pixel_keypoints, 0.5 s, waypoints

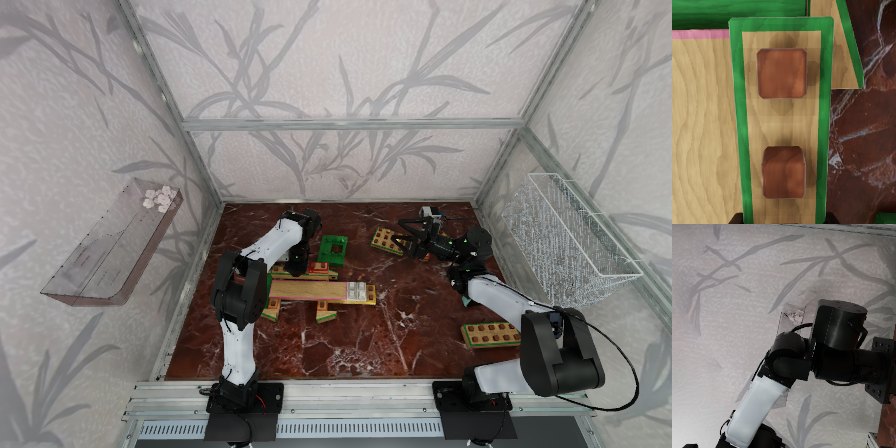R 171 19 740, -93 -34 16, -6 53 84, 80. L -134 155 916, -16 62 76, 5 -77 64, 31. Camera 886, -1 -64 -77

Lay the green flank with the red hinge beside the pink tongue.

R606534500567497505558523496 L462542507460567496460575518
